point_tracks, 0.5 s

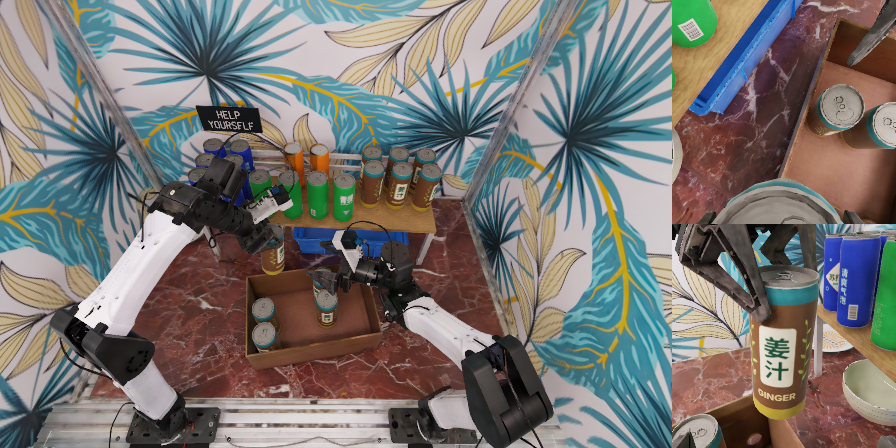R -41 82 745, -95 -23 22, 32 -70 63, 85. L -148 26 735, 50 29 82, 50 68 -54, 56. Camera 896, 2 -63 -78
0: (367.9, 272.3, 0.719)
1: (310.4, 276.9, 0.712)
2: (326.2, 242.4, 0.778)
10: (233.1, 220.0, 0.636)
11: (279.0, 247.0, 0.714)
12: (266.3, 224.3, 0.755)

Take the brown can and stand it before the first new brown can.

0: (368.0, 268.1, 0.711)
1: (309.7, 271.4, 0.705)
2: (326.8, 236.0, 0.769)
10: (235.7, 216.1, 0.632)
11: (284.2, 240.3, 0.705)
12: (274.8, 220.6, 0.742)
